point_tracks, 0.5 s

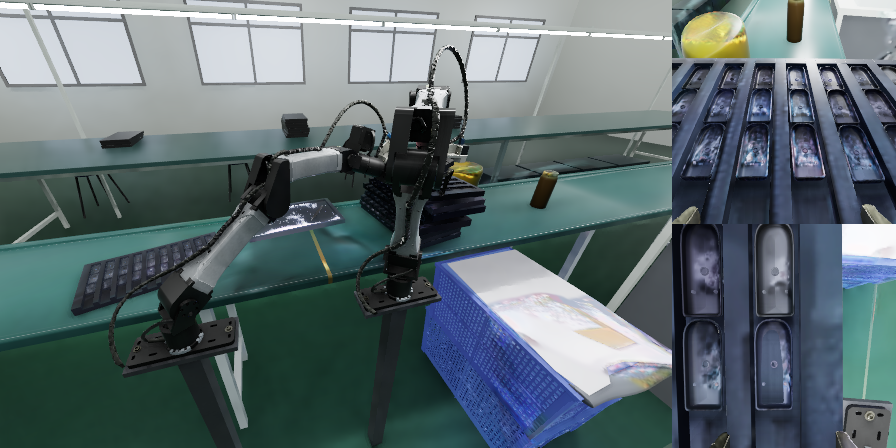R 277 -99 749, 33 76 56, 37 44 -82, 51. L 210 -163 872, 87 12 47, 38 45 -81, 78. Camera 509, 0 -87 -50
0: (429.1, 149.5, 0.682)
1: (426.6, 184.6, 0.778)
2: (443.7, 193.0, 0.720)
10: (370.3, 166.0, 0.815)
11: (409.1, 178.9, 0.832)
12: (392.0, 169.9, 0.911)

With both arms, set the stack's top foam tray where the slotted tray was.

0: (429.8, 145.4, 0.675)
1: (428.5, 179.8, 0.773)
2: (444.7, 188.0, 0.720)
10: (370.5, 162.1, 0.809)
11: (409.3, 173.5, 0.830)
12: (392.7, 164.4, 0.903)
